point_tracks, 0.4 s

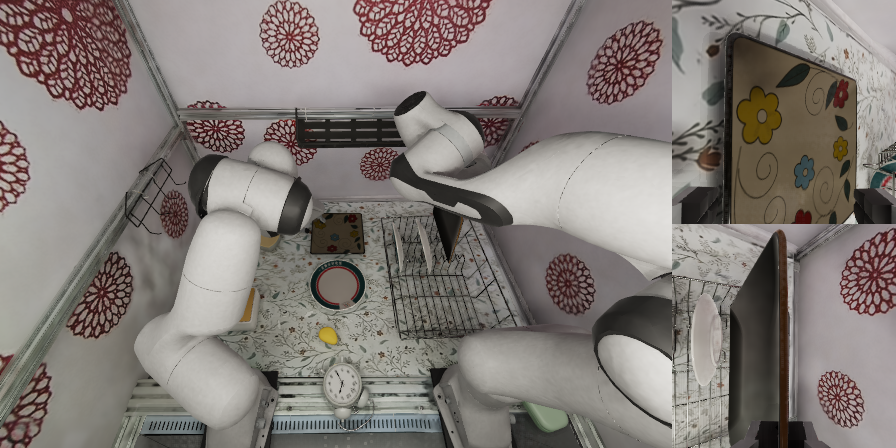R 300 -83 720, 56 53 63, 83 -36 -43, 3. L -85 7 1089, 69 47 55, 72 -45 -52, 76. Camera 897, -1 -64 -76
0: (437.0, 160.1, 0.644)
1: (447.9, 193.5, 0.725)
2: (457.1, 189.8, 0.715)
10: (290.2, 210.6, 1.022)
11: (322.8, 220.2, 1.064)
12: (305.9, 231.1, 1.114)

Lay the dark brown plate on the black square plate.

0: (432.3, 145.6, 0.640)
1: (432.7, 184.1, 0.728)
2: (440.6, 182.1, 0.723)
10: (280.3, 206.0, 0.990)
11: (315.6, 213.4, 1.021)
12: (300.8, 226.4, 1.077)
